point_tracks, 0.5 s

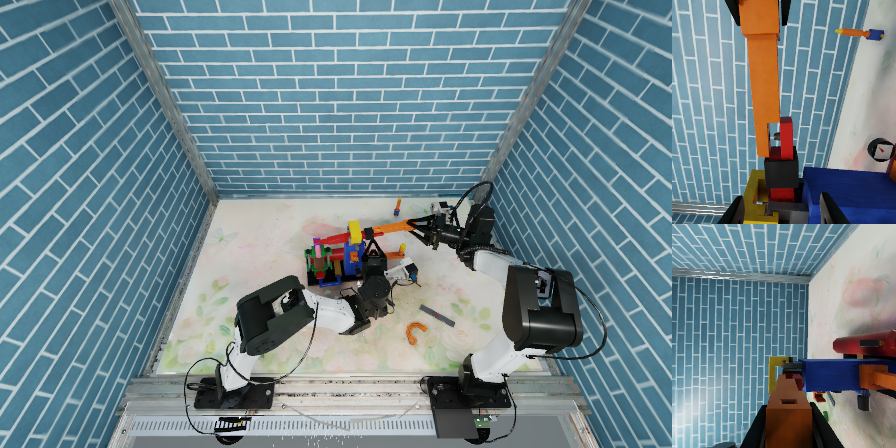R 223 4 817, -91 -24 34, 13 62 77, 24. L 109 71 796, 5 -78 62, 13 63 77, 47. Camera 861, -1 -64 -77
0: (453.4, 235.6, 0.776)
1: (411.5, 220.9, 0.800)
2: (410.3, 230.0, 0.834)
10: (375.2, 286.7, 0.721)
11: (373.9, 254.8, 0.822)
12: (373.4, 241.8, 0.770)

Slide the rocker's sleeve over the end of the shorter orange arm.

0: (452.6, 237.4, 0.782)
1: (410.7, 225.2, 0.815)
2: (410.1, 229.3, 0.830)
10: (375.0, 286.7, 0.721)
11: (373.9, 254.8, 0.822)
12: (373.4, 241.8, 0.770)
